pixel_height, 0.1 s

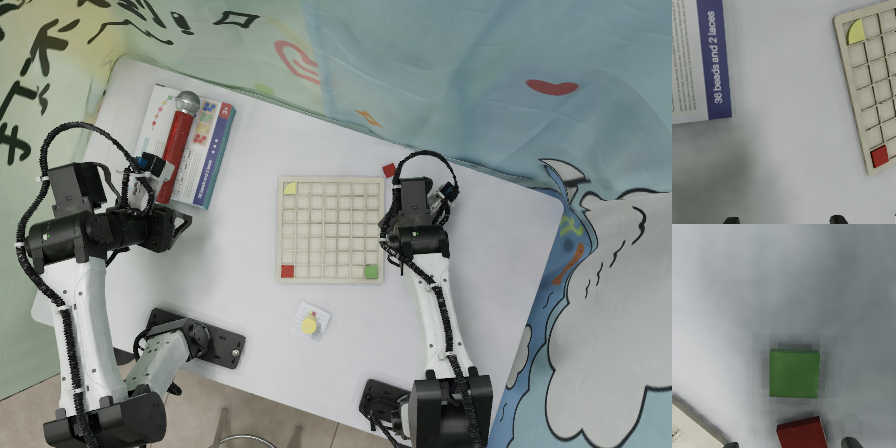R 140 991 34, 8 99 15, 72 4 -69, 44. L -274 862 45, 41 89 19, 89 -34 -29, 39. Camera 1034, 0 100 4, 100 0 0

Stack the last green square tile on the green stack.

R410220036505505496501 L177217172500500500501
